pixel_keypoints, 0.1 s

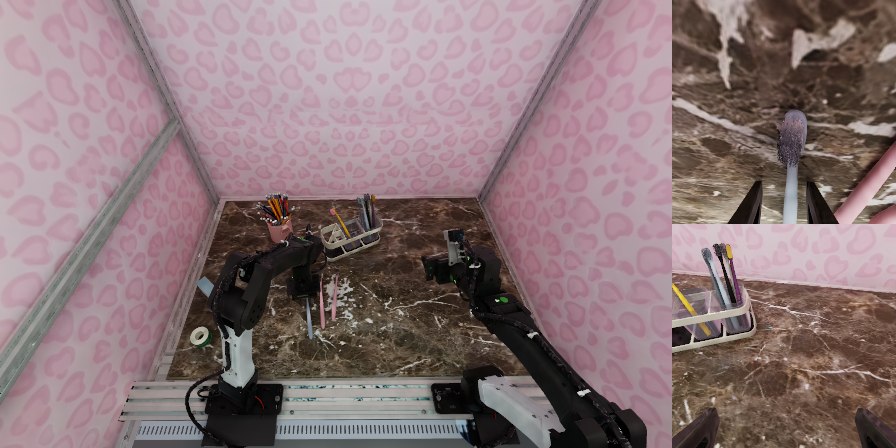R 299 91 807, -17 -36 92, 98 -16 12, 92. L -100 254 920, 2 78 63, 99 -11 11, 30. Camera 889, -1 -63 -77

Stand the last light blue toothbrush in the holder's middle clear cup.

R627580500583552499621542501 L468581514480613516463616515
